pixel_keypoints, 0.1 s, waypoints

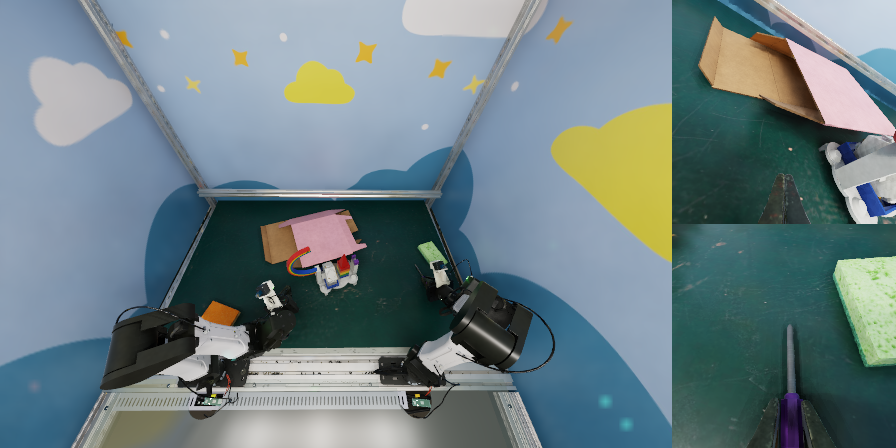R 362 223 835, -24 -24 94, 96 -20 19, 14. L -174 233 749, 6 -56 83, 87 -37 -32, 0. Camera 800, 2 -63 -78

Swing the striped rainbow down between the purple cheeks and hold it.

R612608500587583501592582499 L440630502457583491453585496
